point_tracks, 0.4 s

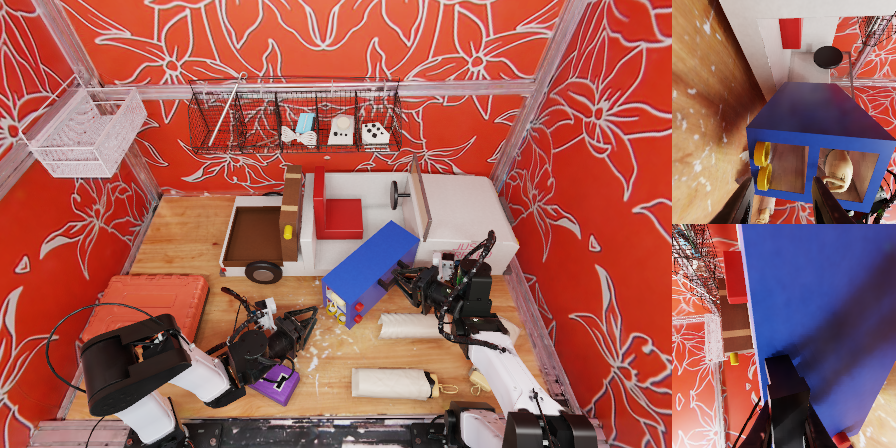R 143 122 806, -73 -28 63, 22 77 60, 21. L -55 218 824, 68 -46 58, 10 -72 -68, 41. Camera 874, -1 -65 -76
0: (445.7, 298.1, 0.731)
1: (396.8, 270.4, 0.794)
2: (398.7, 282.6, 0.819)
10: (273.1, 349.9, 0.754)
11: (313.4, 309.0, 0.803)
12: (312.0, 323.0, 0.845)

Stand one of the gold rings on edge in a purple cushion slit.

0: (445.6, 298.1, 0.731)
1: (397.3, 273.7, 0.800)
2: (398.2, 279.5, 0.812)
10: (278.4, 351.9, 0.764)
11: (319.1, 312.8, 0.812)
12: (317.4, 326.3, 0.853)
